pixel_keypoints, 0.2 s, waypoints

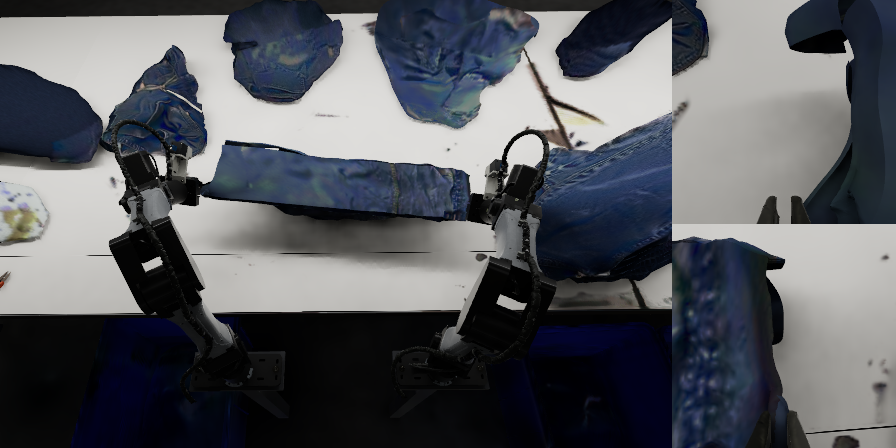R 344 -41 966, -5 -13 99, 98 17 7, 10. L -357 -101 1010, 22 -26 94, 97 13 -19, 10. Camera 952, -1 -52 -85

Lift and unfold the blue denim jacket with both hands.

R670468450641448451649450452 L325442454360419451351416450
